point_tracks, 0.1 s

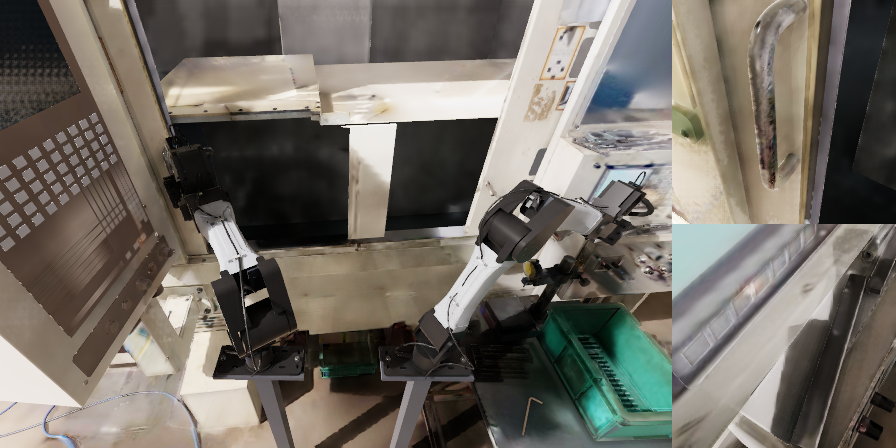R 707 -2 880, 65 -1 76, 63 57 -53, 45. L -371 -104 804, -58 -28 77, 80 -38 46, 44. Camera 903, -1 -78 -63
0: (599.6, 223.7, 0.789)
1: (589.2, 216.3, 0.897)
2: (614.9, 230.2, 0.863)
10: (195.8, 191.0, 0.712)
11: (196.6, 176.9, 0.819)
12: (170.0, 185.4, 0.790)

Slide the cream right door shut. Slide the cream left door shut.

0: (584.4, 229.4, 0.776)
1: (558.7, 215.0, 0.893)
2: (586.0, 223.1, 0.872)
10: (195.9, 190.8, 0.712)
11: (196.6, 176.8, 0.819)
12: (170.0, 185.3, 0.790)
